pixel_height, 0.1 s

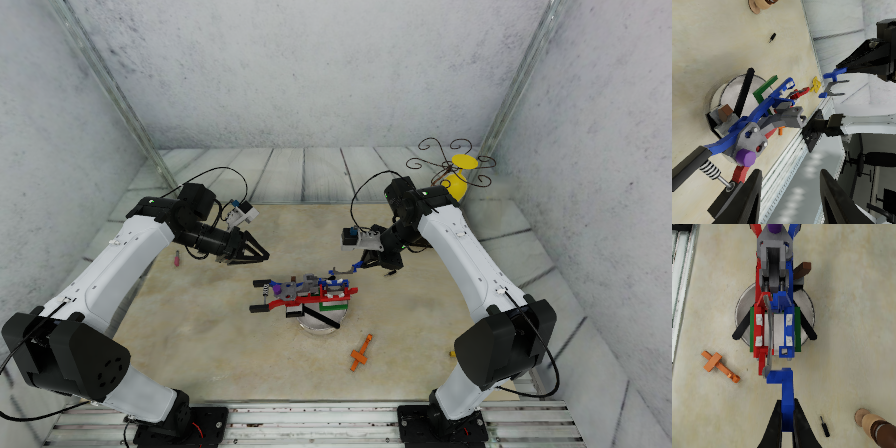R 72 551 355, -53 85 -1, -8 -4 100, 8. L -177 523 355, 82 57 1, 55 -78 -31, 38. Camera 792, 0 75 66, 100 0 0

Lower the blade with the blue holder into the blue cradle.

R366265226497499495492 L261257269499500499501
